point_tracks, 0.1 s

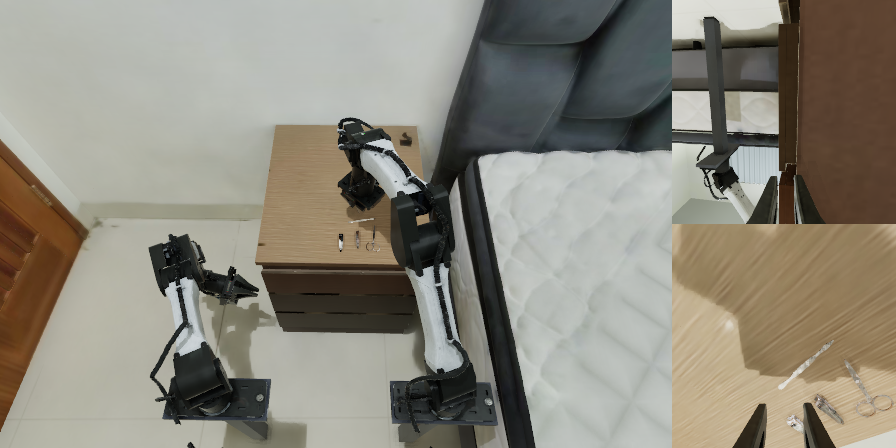R 57 -44 1038, -4 49 87, 74 60 -30, 26. L -243 203 1194, 95 26 18, 12 -82 56, 12. Camera 1374, 0 -56 -83
0: (362.9, 179.7, 0.933)
1: (351.5, 201.8, 1.045)
2: (364.9, 212.2, 1.031)
10: (213.7, 282.6, 1.172)
11: (255.4, 287.2, 1.203)
12: (252.9, 297.1, 1.185)

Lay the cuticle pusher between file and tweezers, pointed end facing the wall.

0: (369.6, 180.1, 0.934)
1: (357.9, 203.2, 1.045)
2: (363.7, 217.5, 1.021)
10: (213.5, 282.8, 1.164)
11: (255.6, 287.7, 1.189)
12: (252.9, 297.3, 1.169)
